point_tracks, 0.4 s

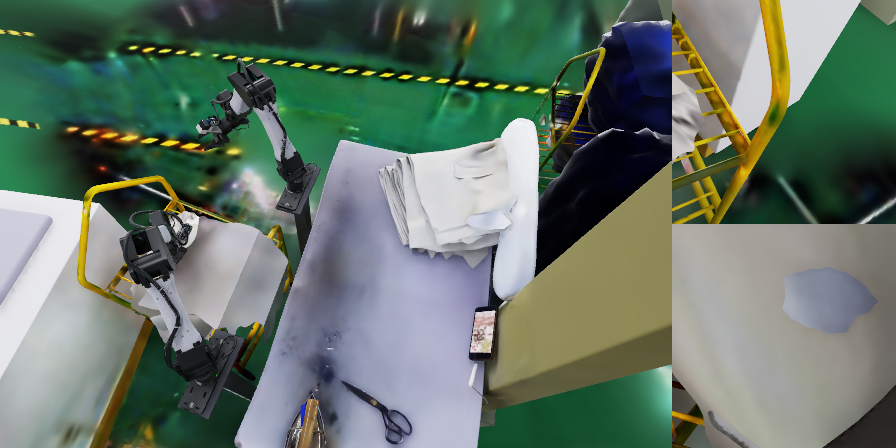R -612 119 1373, -32 36 88, 85 52 9, 7. L -519 -318 1452, -83 54 14, -53 -84 9, 51. Camera 1143, 1 -51 -86
0: (168.2, 246.2, 1.268)
1: (167.5, 254.3, 1.372)
2: (174.1, 258.1, 1.374)
10: (227.5, 125.0, 1.435)
11: (198.9, 135.3, 1.455)
12: (207.9, 150.1, 1.449)

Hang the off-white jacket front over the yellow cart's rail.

0: (168.2, 246.2, 1.268)
1: (163.4, 252.0, 1.370)
2: (178.1, 260.4, 1.376)
10: (227.6, 125.1, 1.435)
11: (199.0, 135.4, 1.455)
12: (207.9, 150.1, 1.449)
